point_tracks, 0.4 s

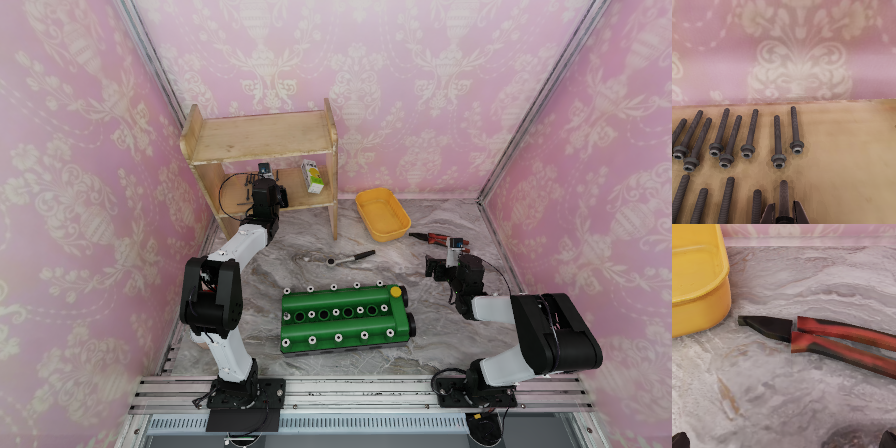R 356 114 934, -3 -42 91, 100 -1 3, 95. L -211 -121 918, -14 -56 82, 99 -11 9, 9. Camera 885, 0 -63 -77
0: (457.0, 279.2, 0.825)
1: (424.8, 258.1, 0.933)
2: (458.6, 257.7, 0.936)
10: (270.0, 205.7, 0.819)
11: (276.6, 187.0, 0.919)
12: (267.6, 187.9, 0.917)

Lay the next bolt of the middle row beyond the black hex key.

0: (457.0, 279.2, 0.825)
1: (424.8, 258.1, 0.932)
2: (458.5, 257.6, 0.936)
10: (269.1, 204.7, 0.819)
11: (274.2, 185.6, 0.917)
12: (268.1, 186.2, 0.915)
